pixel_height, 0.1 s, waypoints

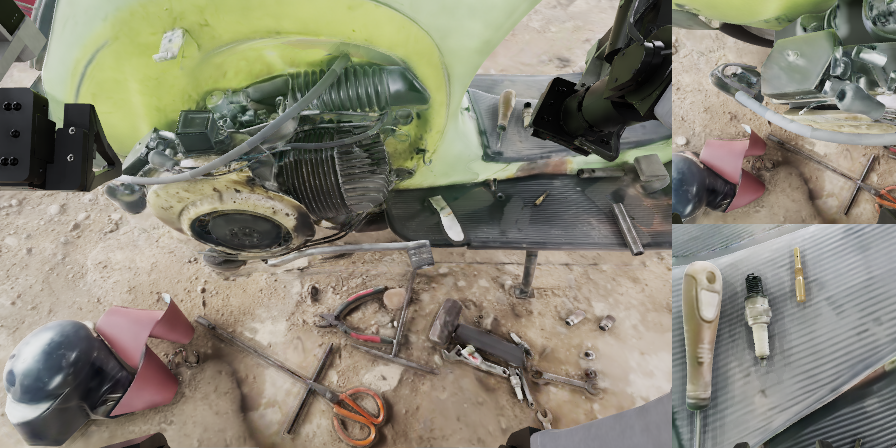R 318 371 387, 16 80 58, 91 11 -41, 31. L -257 249 213, 0 89 45, 100 0 1, 92. Camera 755, 0 86 52, 100 0 0

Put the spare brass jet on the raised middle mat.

R557165374499524490501 L059166506
